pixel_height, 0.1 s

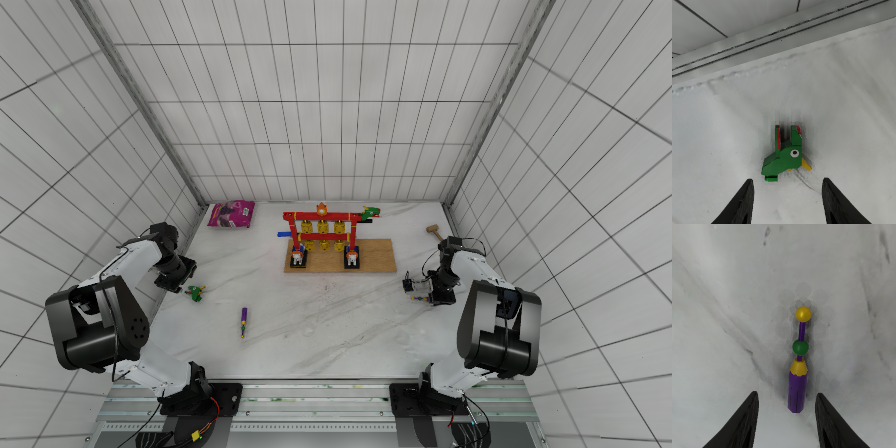R 314 757 313, 0 100 -2, 8 2 100, 41. L -506 719 351, -20 98 6, 27 0 96, 51. Camera 794, -1 77 64, 100 1 0

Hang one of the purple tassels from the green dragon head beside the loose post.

R431297025503501500501 L185283075500500500501
